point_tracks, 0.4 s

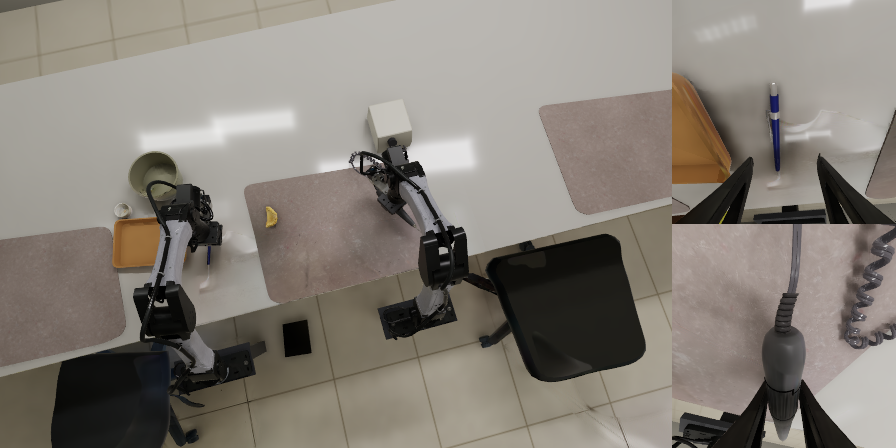R 175 -60 1229, 1 24 97, 73 -67 16, 30. L -382 48 1210, 1 28 96, 100 -1 -1, 62. Camera 1243, 1 -22 -98
0: (398.9, 191.9, 1.113)
1: (387.5, 209.8, 1.225)
2: (398.9, 199.1, 1.233)
10: (195.2, 229.6, 1.095)
11: (222.6, 239.9, 1.210)
12: (195.5, 240.3, 1.210)

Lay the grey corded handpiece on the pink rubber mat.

0: (392.7, 196.7, 1.150)
1: (382.1, 212.4, 1.263)
2: (392.4, 204.3, 1.270)
10: (191.5, 229.8, 1.080)
11: (219.3, 239.3, 1.196)
12: (191.9, 239.0, 1.196)
